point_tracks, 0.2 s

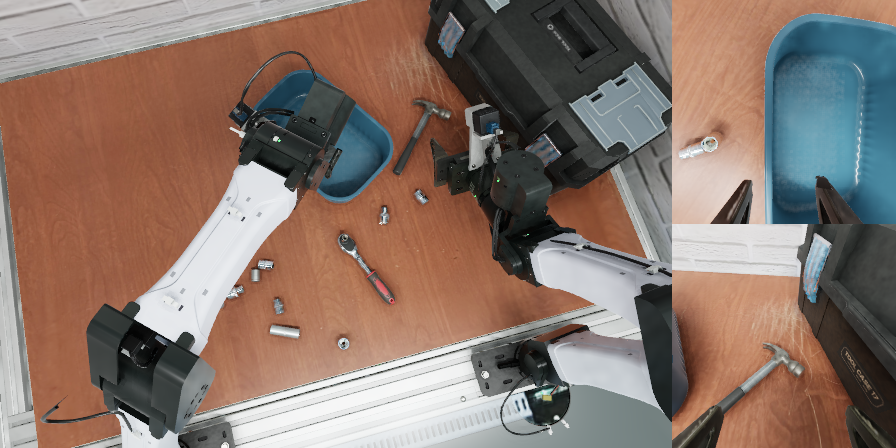R 209 -146 727, -23 -76 60, 96 -28 1, 87. L -66 -103 703, -12 -18 98, 67 -74 -5, 40. Camera 768, 0 -21 -98
0: (491.2, 188.6, 0.655)
1: (429.1, 146.7, 0.727)
2: (489.9, 129.0, 0.728)
10: (298.1, 164.0, 0.586)
11: (307.5, 147.1, 0.701)
12: (283.1, 174.7, 0.704)

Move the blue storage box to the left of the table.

10: (297.8, 166.6, 0.587)
11: (305.8, 152.2, 0.705)
12: (281.5, 179.5, 0.705)
